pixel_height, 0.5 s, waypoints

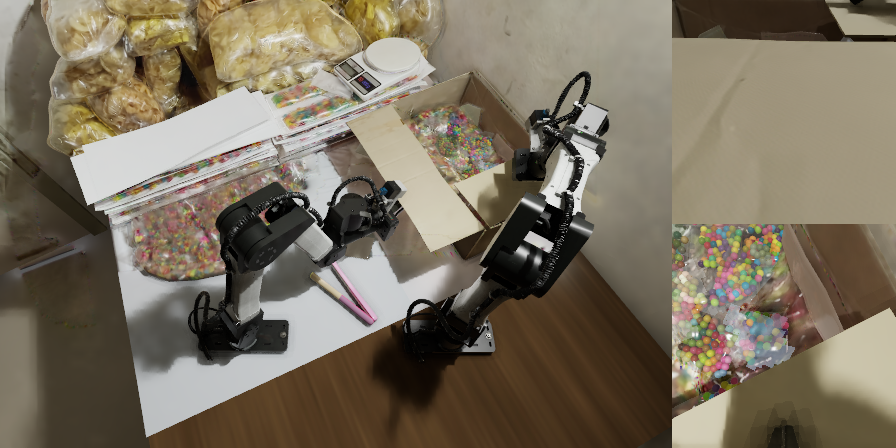R 419 720 541, 1 85 53, 100 0 -2, 0. L 153 788 485, 84 19 51, 52 -1 -85, 0. Camera 896, -1 88 48, 100 1 0

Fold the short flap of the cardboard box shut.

R521169181497498502500 L403206109497499503500
